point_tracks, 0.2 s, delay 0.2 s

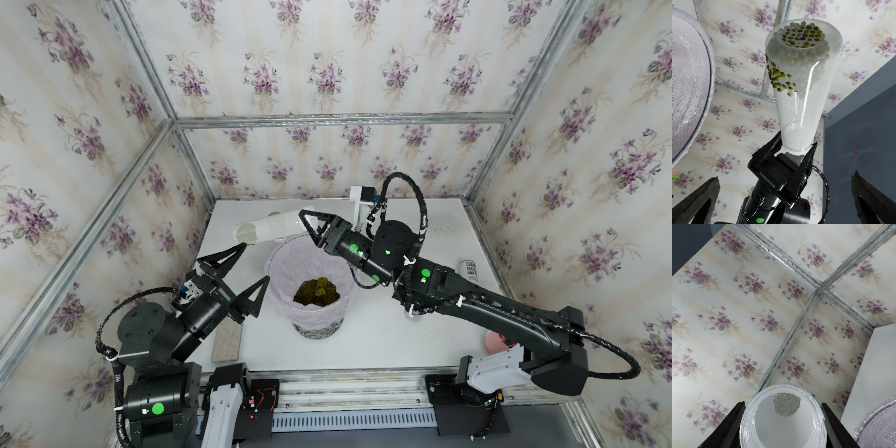R -49 -11 548, -79 -52 32, 29 15 95, 49. L -160 80 520, 56 -64 52, -29 -74 -61, 92. Camera 878, 0 -64 -77
0: (360.8, 251.6, 0.509)
1: (304.9, 215.3, 0.515)
2: (317.9, 221.1, 0.581)
10: (200.4, 317.9, 0.457)
11: (236.9, 245.5, 0.486)
12: (265.0, 283.9, 0.554)

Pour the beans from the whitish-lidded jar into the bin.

0: (360.8, 251.5, 0.509)
1: (306.8, 216.1, 0.523)
2: (316.4, 220.4, 0.572)
10: (213.5, 289.9, 0.495)
11: (232.8, 221.0, 0.533)
12: (262.5, 257.2, 0.604)
